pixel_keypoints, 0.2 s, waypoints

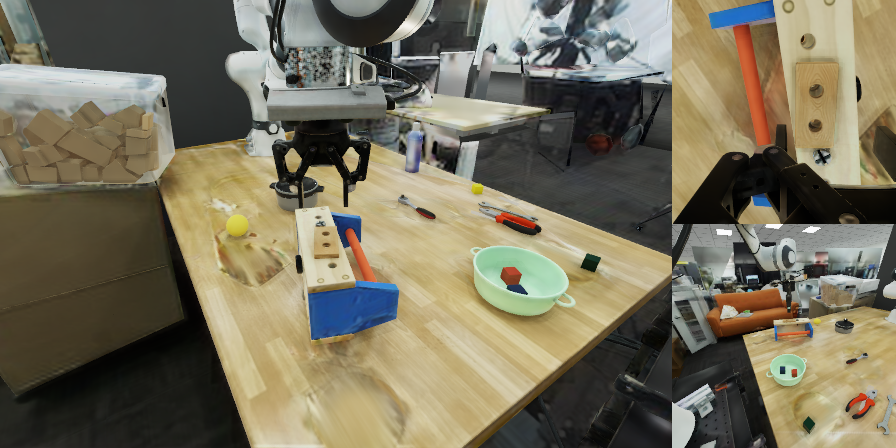R -20 -36 525, 1 87 49, -100 2 -1, 66. Camera 426, -1 -87 -49

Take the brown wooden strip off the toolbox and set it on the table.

R486388536512494533464496531
